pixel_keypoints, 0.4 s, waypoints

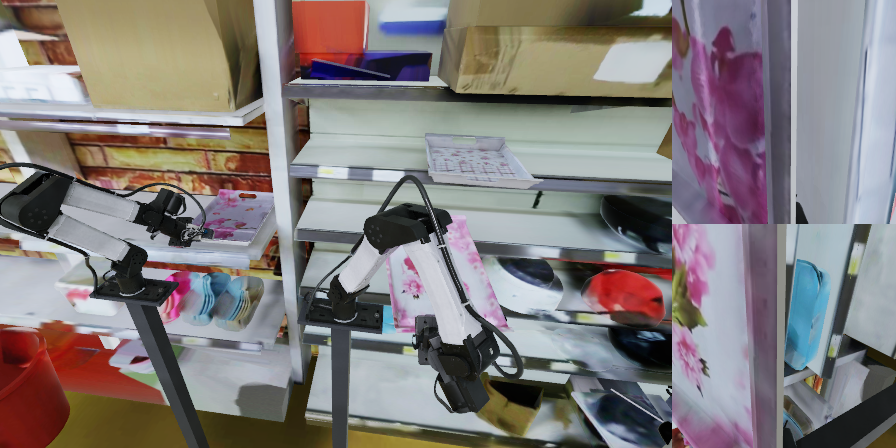R 214 251 771, 12 8 99, 2 100 -8, 3. L -485 52 1139, 26 33 91, -11 94 -32, 3. Camera 855, 0 -86 -50

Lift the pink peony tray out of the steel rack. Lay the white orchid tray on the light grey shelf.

R595663517585635514586645516 L339510503364530502364525500
